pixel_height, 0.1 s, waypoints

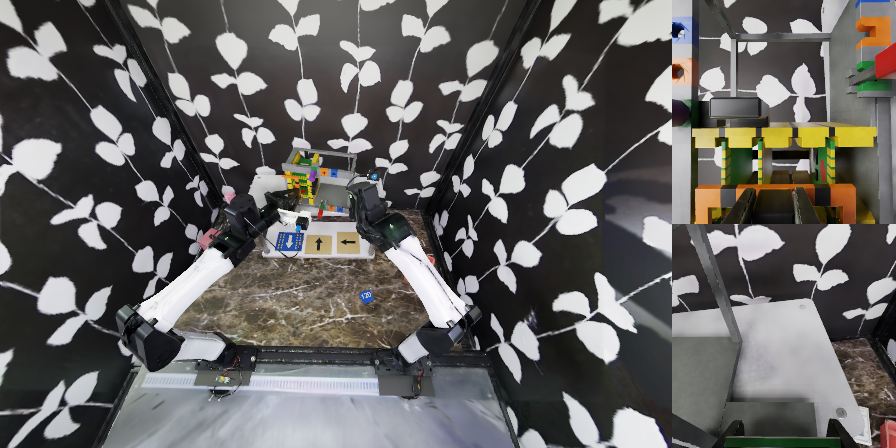R 110 491 504, 14 41 90, 99 3 -16, 49. L -116 480 516, 61 0 79, 0 100 0, 22. Camera 908, 2 77 64, 100 -2 0

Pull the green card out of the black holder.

R368200423498502496458 L290197428501506500498
